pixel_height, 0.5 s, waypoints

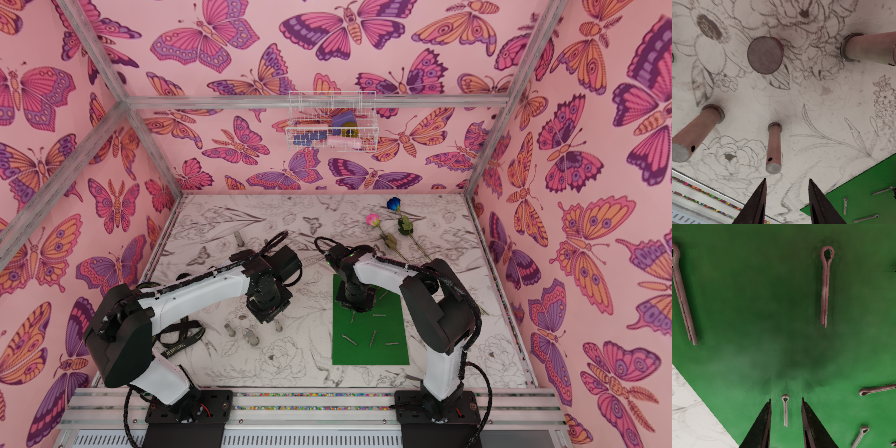R 51 857 378, 1 100 -1, 96 -1 -27, 22. L -167 790 334, 3 100 4, 71 -5 71, 30. Camera 882, 0 78 63, 100 1 0

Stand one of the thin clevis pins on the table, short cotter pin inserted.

R355308025500500500499 L274317089496500503499
